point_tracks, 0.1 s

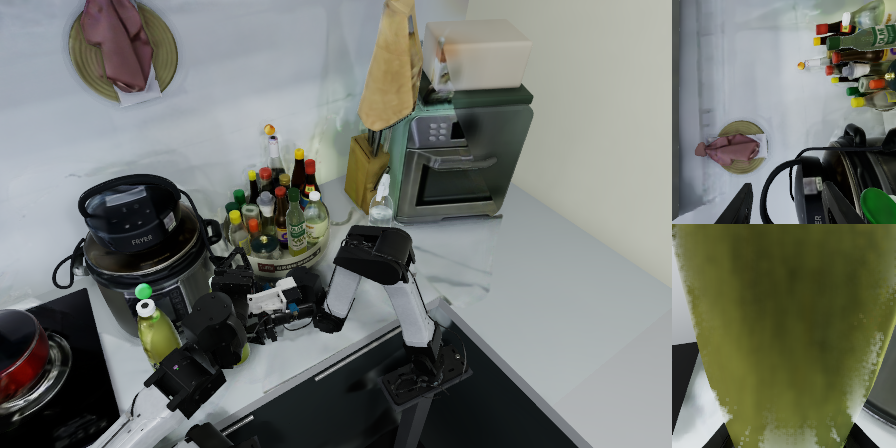R -232 230 1006, -96 26 -14, -28 -66 70, 55. L -177 70 821, -2 -70 71, -11 71 70, 49. Camera 973, 0 -73 -68
0: (284.6, 311.2, 1.023)
1: (234.7, 340.5, 0.980)
2: (230.8, 313.1, 1.032)
10: (230.1, 317.5, 0.736)
11: (240.3, 273.7, 0.845)
12: (238.8, 249.3, 0.797)

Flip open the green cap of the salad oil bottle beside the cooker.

0: (285.1, 311.3, 1.021)
1: (235.7, 344.8, 0.971)
2: (230.9, 309.1, 1.040)
10: (226.9, 311.7, 0.727)
11: (239.8, 276.4, 0.844)
12: (230.6, 248.5, 0.803)
